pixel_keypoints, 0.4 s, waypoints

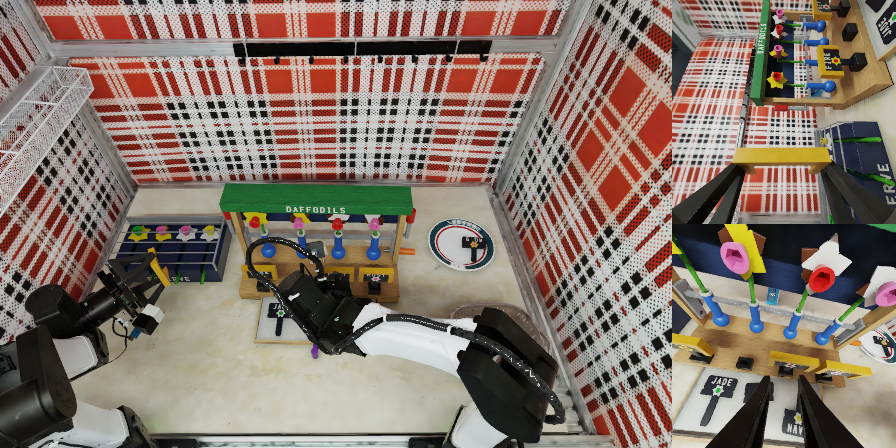R -17 115 828, 3 -33 94, 98 -18 -9, 30. L -370 94 803, 70 -55 45, 3 65 76, 77. Camera 877, -1 -64 -77

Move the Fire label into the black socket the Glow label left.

R421662591417604566441603570 L265624500327579481316556520
